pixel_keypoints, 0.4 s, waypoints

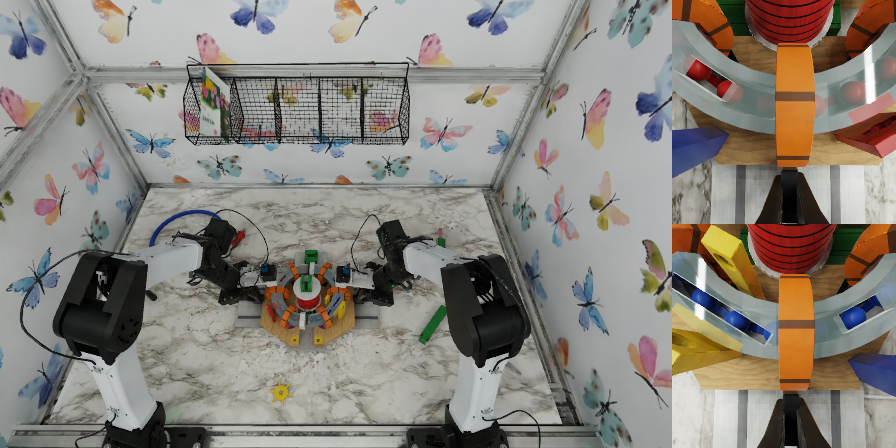R 63 184 934, -50 54 68, 1 -78 62, 10. L -201 183 934, 49 55 67, -1 77 -63, 10. Camera 883, 0 -63 -78

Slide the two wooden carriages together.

R549578500522614503522604497 L390576499423614504423604497
